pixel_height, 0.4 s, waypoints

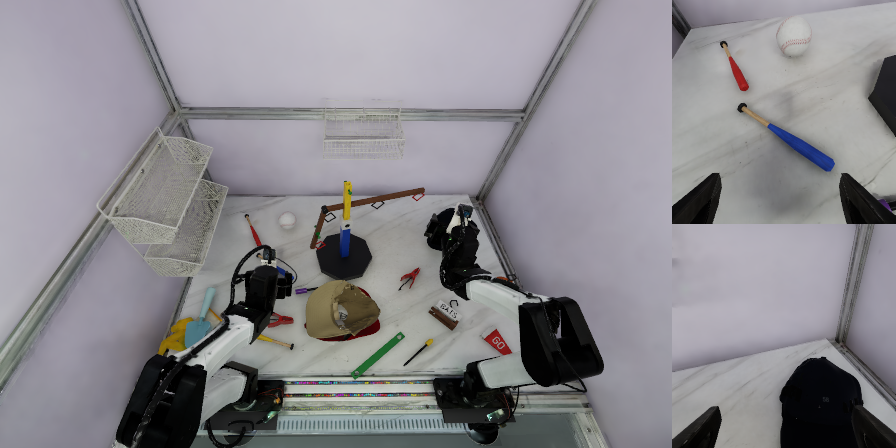R 361 672 569, 23 17 96, 97 5 -24, 92. L -193 786 443, -8 54 84, 99 12 1, 87. Camera 885, 1 77 64, 100 -1 0

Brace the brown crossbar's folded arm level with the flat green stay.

L301287145472526507492
